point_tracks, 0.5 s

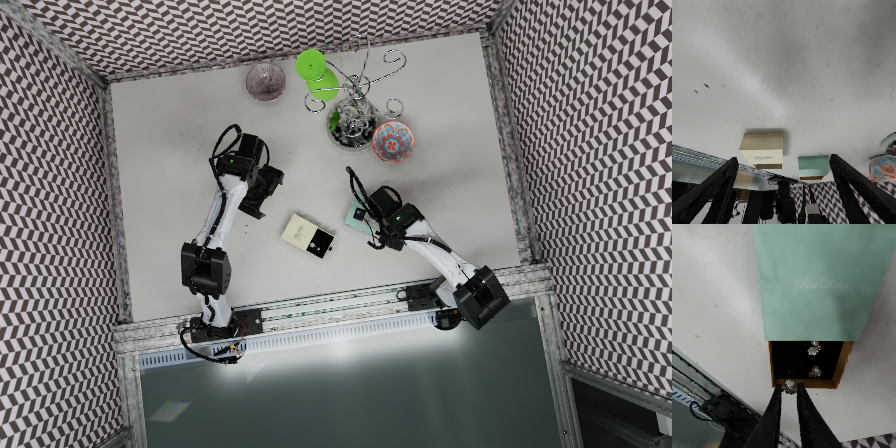R 156 22 1434, 1 12 99, 38 -92 10, 16. L -178 -70 1424, 27 25 93, 47 -88 10, 94. Camera 1495, 0 -10 -99
0: (398.1, 227.3, 1.315)
1: (390.8, 238.2, 1.432)
2: (395.7, 226.2, 1.436)
10: (251.6, 183.9, 1.312)
11: (280.5, 179.8, 1.429)
12: (260.2, 216.6, 1.418)

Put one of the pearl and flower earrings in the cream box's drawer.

0: (368.6, 230.0, 1.290)
1: (363.7, 239.8, 1.408)
2: (368.7, 229.5, 1.411)
10: (251.6, 183.8, 1.312)
11: (280.5, 179.7, 1.429)
12: (260.1, 216.7, 1.418)
